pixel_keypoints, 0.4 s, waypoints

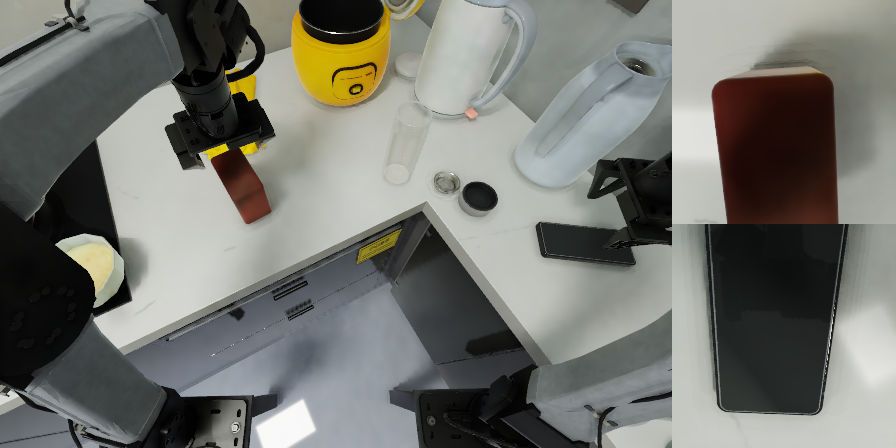R 436 -8 501, -3 47 88, -9 88 -47, 92. L -174 -118 508, -13 26 96, 88 -41 23, 92. Camera 549, 1 -46 -89

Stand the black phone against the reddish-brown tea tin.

R844423502762449502781538502 L376326502427376502361412502
